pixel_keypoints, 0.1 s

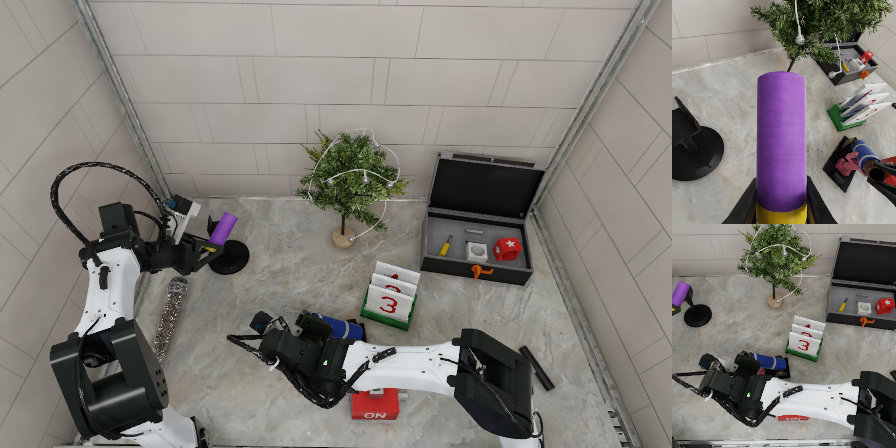R -72 209 855, -18 -29 94, -49 85 17, 32. L -263 50 847, 68 -10 73, 72 27 -63, 32. Camera 922, 1 -65 -76

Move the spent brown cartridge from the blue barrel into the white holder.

R471692494469632496461653493 L323548500383539506374531494
